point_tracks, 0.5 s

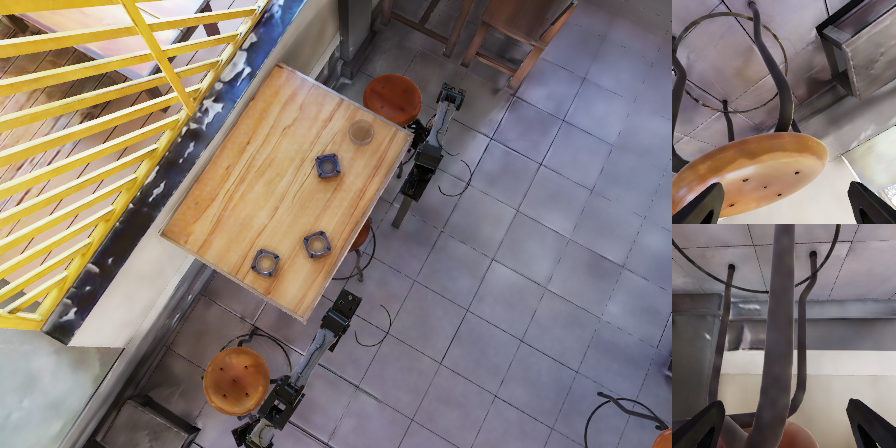R 311 -405 2308, -60 -22 77, -54 82 -19, 91. L -331 747 1889, -44 5 90, -82 38 -43, 91. Camera 1789, 0 -24 -97
0: (423.4, 137.6, 2.216)
1: (410.5, 125.7, 2.319)
2: (397.9, 144.9, 2.298)
10: (257.0, 434.5, 1.781)
11: (233.8, 432.3, 1.865)
12: (260.5, 416.2, 1.912)

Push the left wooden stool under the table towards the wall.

0: (440.2, 132.4, 2.147)
1: (426.3, 120.7, 2.251)
2: (413.6, 140.7, 2.231)
10: (257.0, 434.6, 1.781)
11: (233.7, 432.4, 1.865)
12: (260.6, 416.1, 1.912)
